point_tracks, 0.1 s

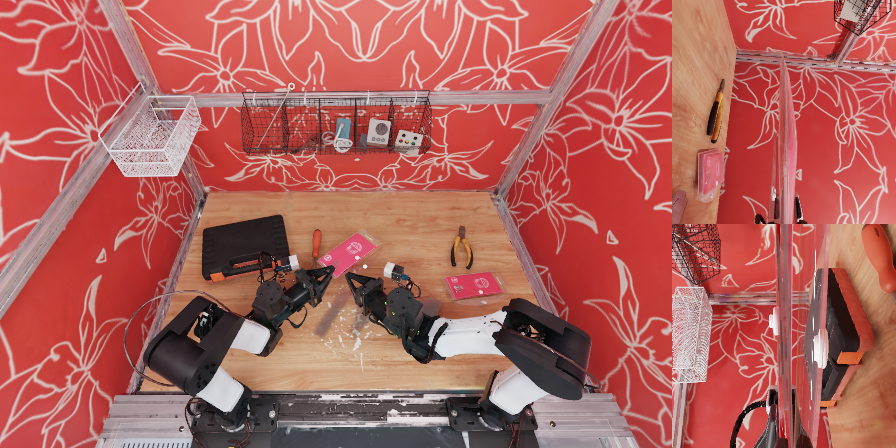R 38 139 813, -63 -51 58, 9 70 71, 6. L -16 124 828, 75 -51 41, -6 -68 -73, 9. Camera 875, -1 -64 -77
0: (384.2, 308.4, 0.743)
1: (350.4, 274.7, 0.804)
2: (350.9, 280.4, 0.823)
10: (293.1, 299.2, 0.779)
11: (329.5, 268.1, 0.818)
12: (330.4, 274.4, 0.839)

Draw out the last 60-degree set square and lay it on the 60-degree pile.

0: (383.4, 311.4, 0.752)
1: (350.0, 281.8, 0.826)
2: (351.1, 286.6, 0.838)
10: (292.7, 299.0, 0.778)
11: (328.7, 267.4, 0.817)
12: (330.0, 273.2, 0.835)
